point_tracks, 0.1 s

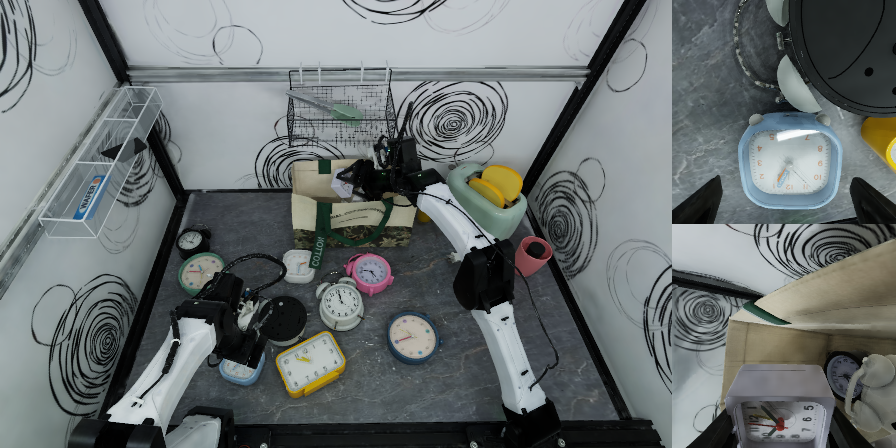R 29 -111 973, -81 -3 58, 50 47 73, 59. L -218 282 818, 1 52 86, 96 24 -16, 93. Camera 886, 0 -64 -77
0: (386.9, 180.6, 0.903)
1: (339.5, 174.0, 0.945)
2: (353.7, 190.2, 1.002)
10: (224.2, 336.1, 0.715)
11: (262.2, 357.1, 0.809)
12: (216.1, 342.1, 0.827)

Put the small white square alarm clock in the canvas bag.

0: (383.7, 183.0, 0.910)
1: (339.0, 178.2, 0.962)
2: (351.4, 191.0, 1.007)
10: (224.9, 336.2, 0.718)
11: (262.6, 357.8, 0.811)
12: (216.4, 343.2, 0.829)
